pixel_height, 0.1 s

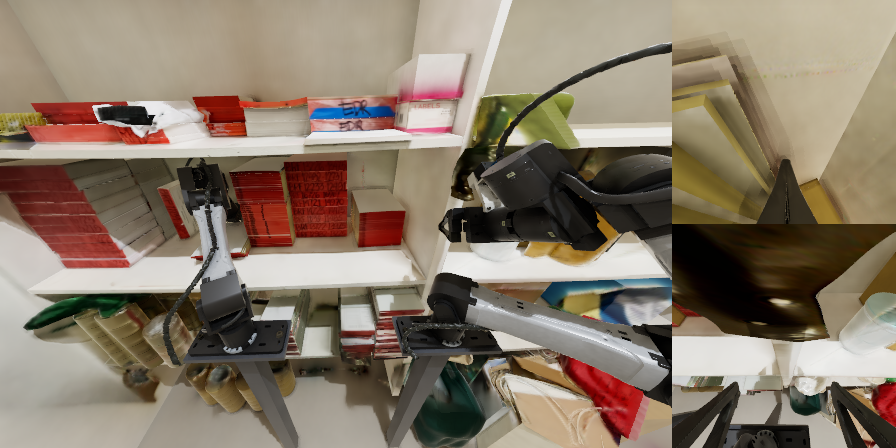R 279 219 356, -1 55 84, 100 -1 2, 93. L -437 429 745, 16 94 30, -1 -30 95, 0. Camera 443, -1 50 86, 100 2 0

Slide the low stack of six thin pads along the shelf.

R464226224 L248232000482505490500
